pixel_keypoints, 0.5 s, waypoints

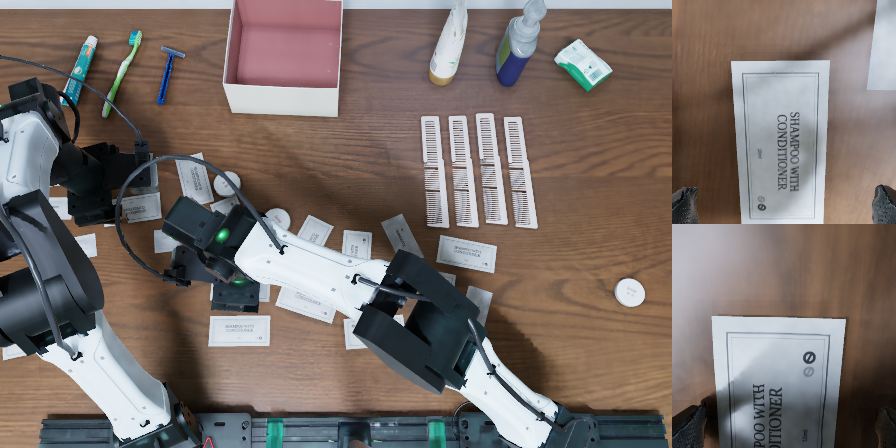R -156 91 894, -18 31 93, 2 -95 32, 68. L -345 -39 899, 16 30 94, 18 93 -33, 69. Camera 891, 1 -32 -95

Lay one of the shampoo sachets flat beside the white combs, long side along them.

R405556486400613492403556482 L251431533294507531291437528
